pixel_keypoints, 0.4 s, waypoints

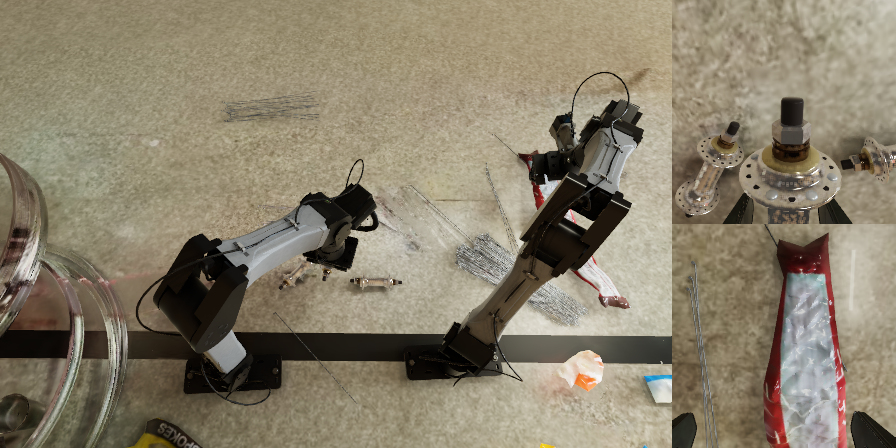R 509 -116 960, 3 14 99, 100 -7 -2, 92. L -10 77 902, 1 35 94, 96 25 -11, 40. Camera 922, -1 -46 -89

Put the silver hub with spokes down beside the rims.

R746403481691427484742422484 L464538475475562481467558477
